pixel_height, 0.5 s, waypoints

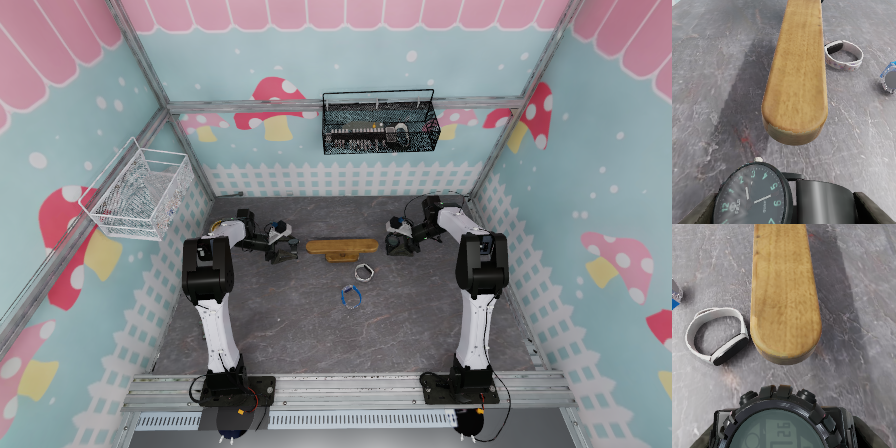R 194 811 548, -77 64 0, 1 1 100, 70. L -156 815 538, 89 45 11, 14 -4 -99, 74. Camera 888, 0 78 62, 100 0 0

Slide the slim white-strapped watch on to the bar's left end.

R391245076500500500490 L294245085504502490489
